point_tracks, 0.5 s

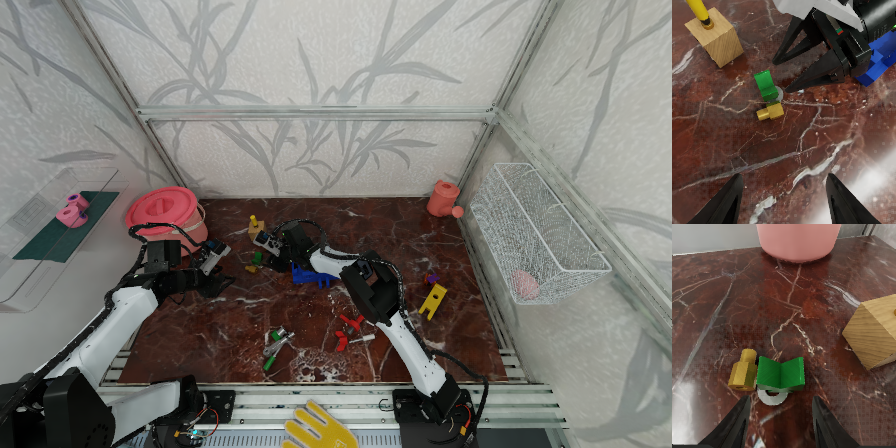R -243 116 881, -84 17 51, 22 -75 62, 47. L -326 149 749, 39 6 92, 81 44 -38, 56. Camera 797, 0 -64 -77
0: (292.0, 253.7, 0.820)
1: (261.8, 265.7, 0.860)
2: (269.4, 249.7, 0.901)
10: (187.5, 280.2, 0.639)
11: (233.7, 281.3, 0.735)
12: (217.0, 268.1, 0.763)

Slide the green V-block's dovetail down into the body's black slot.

0: (287.3, 254.5, 0.829)
1: (257.7, 266.0, 0.870)
2: (265.4, 250.3, 0.911)
10: (187.5, 280.2, 0.639)
11: (233.6, 281.3, 0.735)
12: (217.1, 268.1, 0.763)
